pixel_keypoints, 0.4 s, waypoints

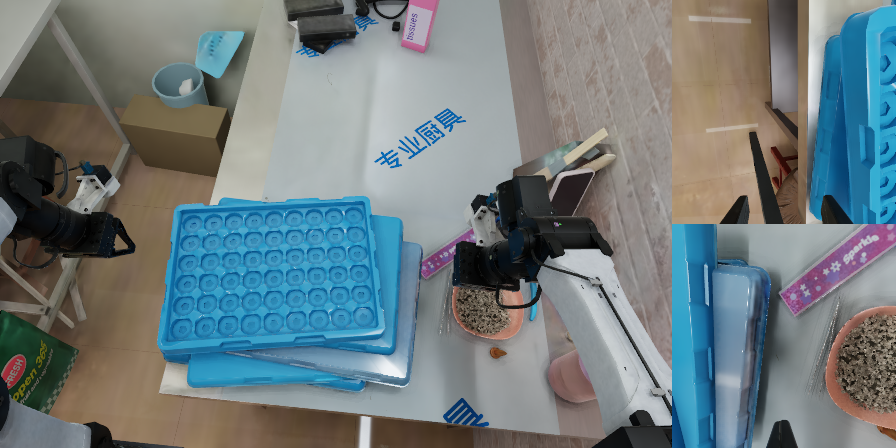R 207 87 725, -28 27 92, 96 17 24, 0. L -372 41 733, 26 32 91, 96 -1 -27, 44. Camera 826, 2 -48 -88

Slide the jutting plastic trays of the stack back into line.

R643582593598597577608600577 L253534591318561577292561575
